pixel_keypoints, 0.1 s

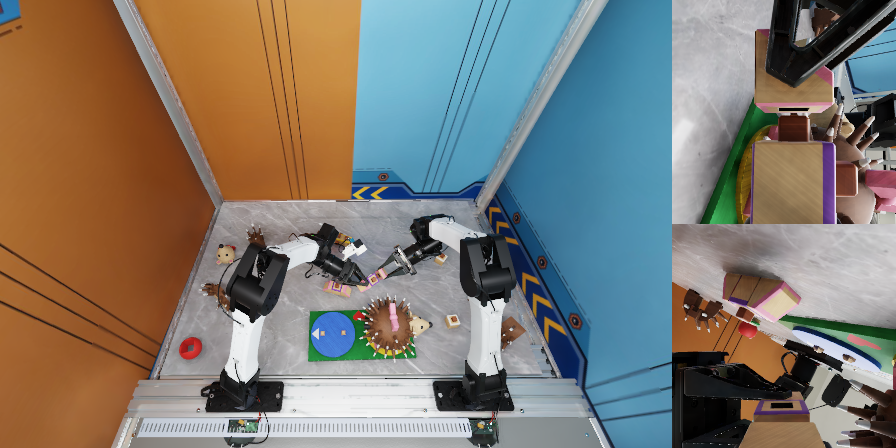R 155 156 891, -82 54 17, 52 84 -13, 31. L 86 186 866, 86 51 6, 23 -27 -94, 31. Camera 884, -1 -65 -76

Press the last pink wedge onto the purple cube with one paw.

R579543499545568497549576502 L495560500528588517527589483
